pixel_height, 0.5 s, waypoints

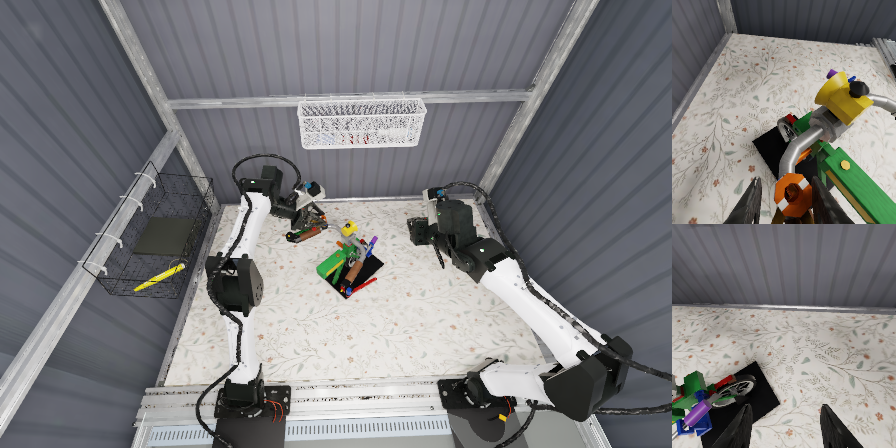R 222 605 505, -22 51 83, 97 12 19, 47. L -52 646 555, 86 51 9, 13 -4 -99, 36. Camera 898, -1 77 64, 100 1 0

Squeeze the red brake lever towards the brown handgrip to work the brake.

R420223296498499498499 L323213305487468516540
